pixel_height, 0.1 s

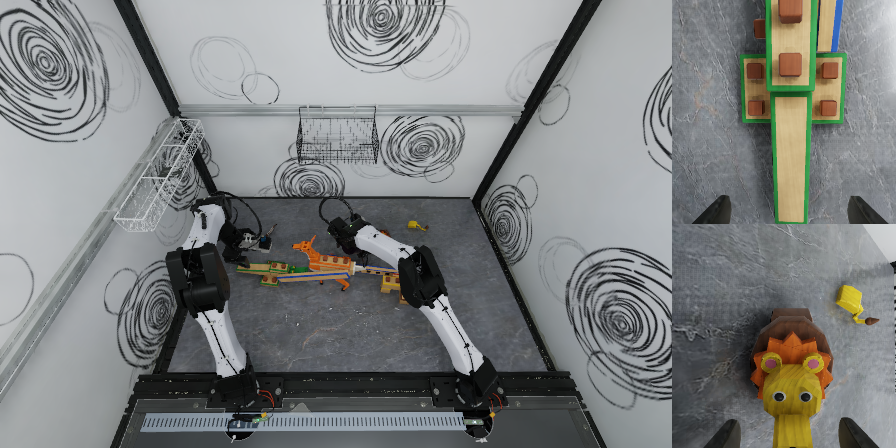R 160 830 598, 60 61 51, 69 -72 5, 56. L -282 781 501, 28 96 0, -14 5 -99, 64. Camera 886, 0 77 64, 100 -1 0

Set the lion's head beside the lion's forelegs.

R380241051502499499501 L249259100496500502501
